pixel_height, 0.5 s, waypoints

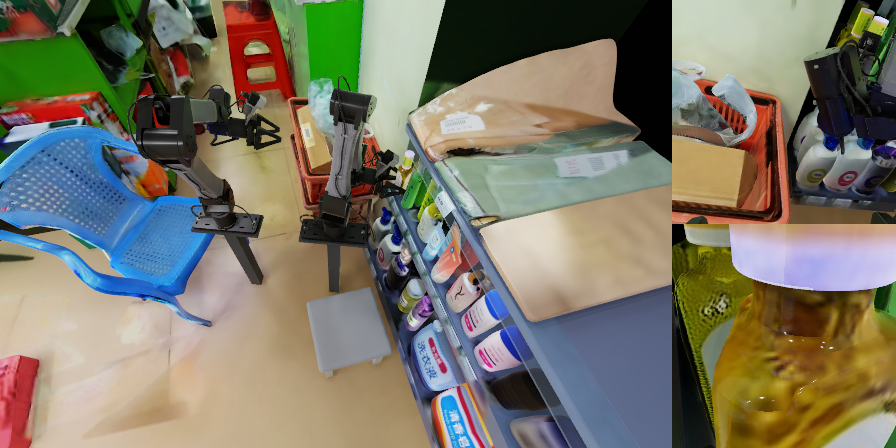R 222 747 669, 97 11 -19, -19 -4 -98, 64. L -186 621 766, 95 28 13, 20 -25 -95, 76. Camera 786, 0 83 56, 100 0 0

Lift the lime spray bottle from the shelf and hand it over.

R394182045497485506501 L276134165500500500501
